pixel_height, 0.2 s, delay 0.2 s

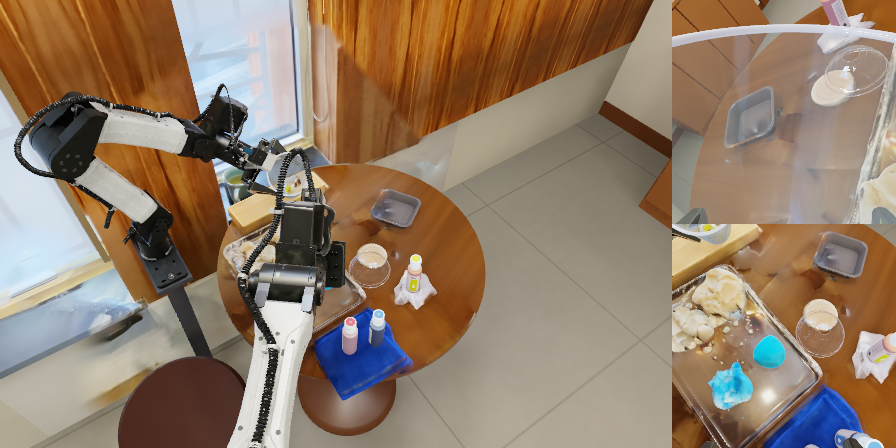R -33 676 504, 11 69 72, 99 -6 -9, 57. L -110 789 801, 88 39 -25, -43 50 -75, 76. Camera 944, 0 76 65, 100 0 0

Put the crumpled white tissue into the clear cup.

R320268260498509507499 L304173156463469484490
